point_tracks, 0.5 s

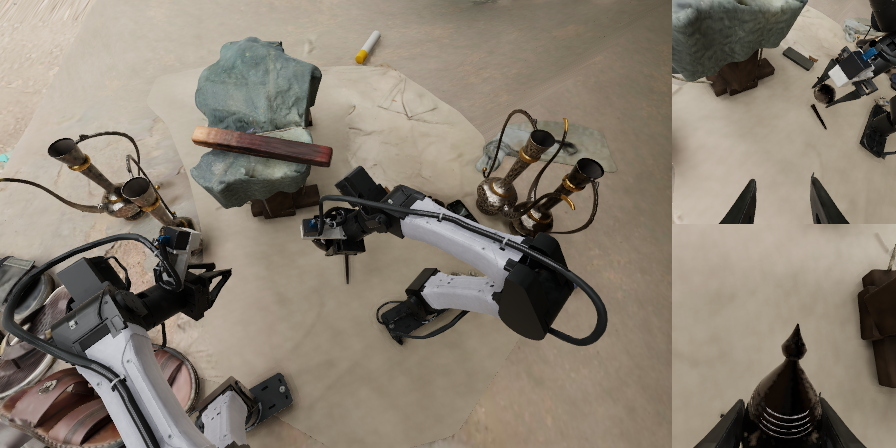R -19 44 773, -59 36 72, -16 -93 34, 49. L -218 87 605, 49 -31 81, 87 26 -43, 36. Camera 823, 0 -48 -88
0: (360.9, 224.3, 0.686)
1: (330.1, 256.8, 0.761)
2: (325.7, 228.9, 0.784)
10: (156.4, 304.7, 0.508)
11: (228.5, 276.3, 0.594)
12: (206.7, 266.6, 0.617)

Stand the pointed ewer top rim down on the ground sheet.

0: (356.3, 238.1, 0.691)
1: (305.3, 260.1, 0.710)
2: (303.5, 249.5, 0.722)
10: (210.2, 270.1, 0.509)
11: (277.0, 259.6, 0.595)
12: (256.5, 244.1, 0.619)
